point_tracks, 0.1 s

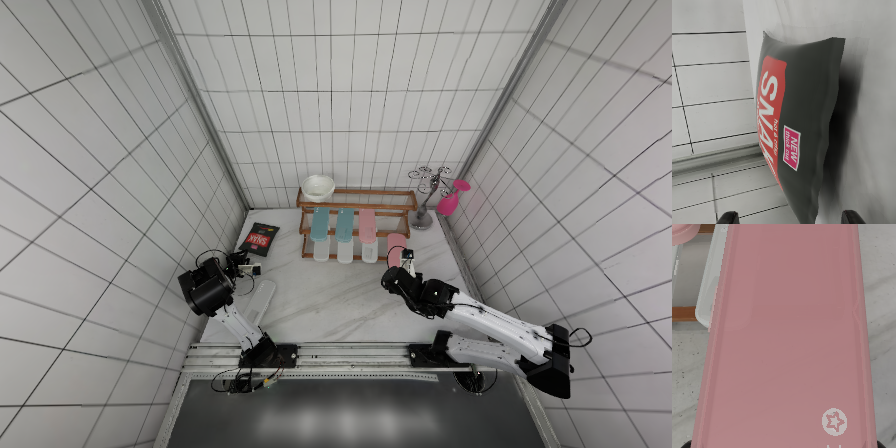R 230 185 758, 6 -13 99, 100 5 -5, 73. L -415 148 966, 22 -46 86, -7 87 48, 46. Camera 889, 0 -65 -76
0: (408.7, 289.6, 0.639)
1: (386.3, 274.1, 0.760)
2: (412.1, 275.7, 0.755)
10: (229.4, 273.0, 0.862)
11: (247.4, 261.5, 0.982)
12: (245.4, 250.1, 0.950)

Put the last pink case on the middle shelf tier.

0: (410.0, 284.8, 0.626)
1: (390.1, 270.0, 0.746)
2: (409.9, 270.8, 0.743)
10: (229.4, 273.0, 0.862)
11: (247.4, 261.5, 0.982)
12: (245.5, 250.1, 0.950)
